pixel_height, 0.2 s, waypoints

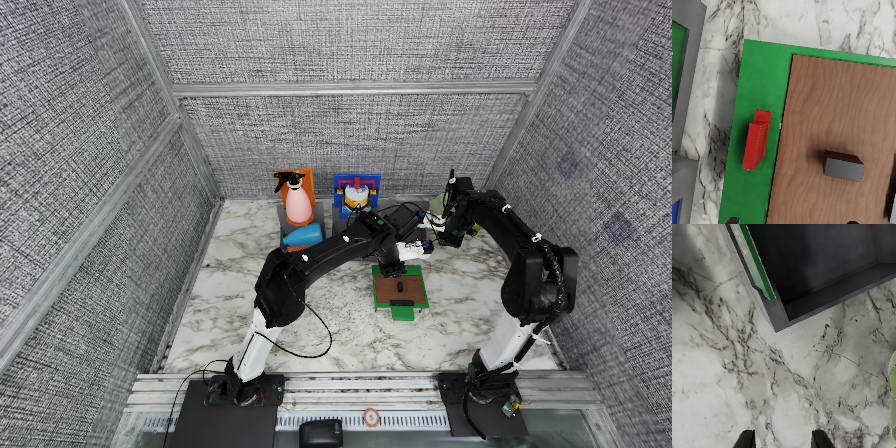R 333 707 550, -2 96 28, 44 -24 87, 26. L 164 700 443, 35 92 15, 11 11 -99, 47. Camera 856, -1 75 66, 100 2 0

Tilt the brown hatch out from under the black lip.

R443240149500500500501 L396277136490509508499
